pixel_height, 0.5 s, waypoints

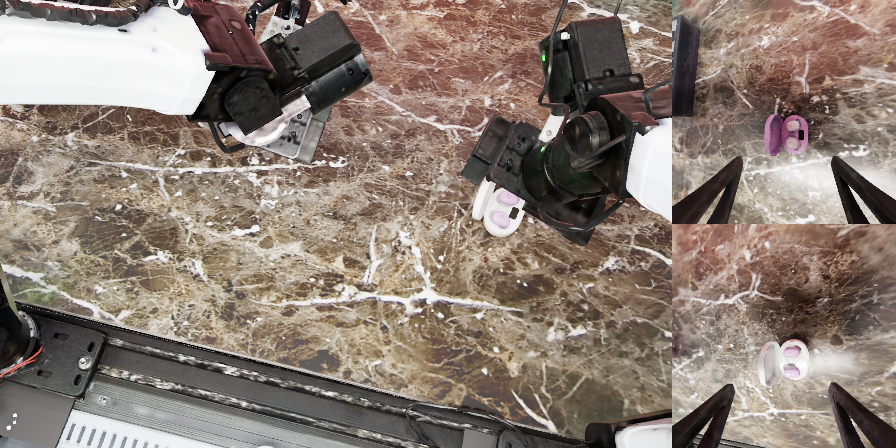R 184 626 323, -15 95 29, 87 26 -43, 92. L -85 621 420, -10 83 55, 93 27 -23, 91. Camera 700, 0 91 42, 100 0 0

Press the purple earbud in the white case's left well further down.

R509199066497498502501 L256119069497499503501
